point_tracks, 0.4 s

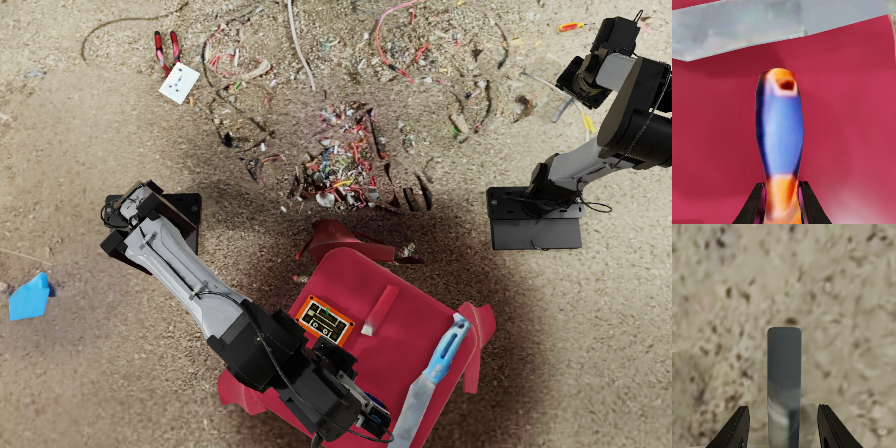R 539 -302 1091, 26 -12 96, 78 61 -14, 45. L 9 248 740, 39 44 81, -55 82 -18, 23. Camera 1019, 0 -21 -98
0: (590.5, 79.8, 0.976)
1: (565.6, 80.0, 1.095)
2: (590.3, 96.6, 1.086)
10: (307.3, 373.0, 0.643)
11: (334.3, 400.8, 0.737)
12: (349.8, 375.9, 0.744)

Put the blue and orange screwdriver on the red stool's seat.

0: (590.5, 79.7, 0.976)
1: (574.0, 85.6, 1.092)
2: (581.8, 90.9, 1.089)
10: (306.8, 369.7, 0.642)
11: (331.9, 402.0, 0.734)
12: (352.5, 368.1, 0.744)
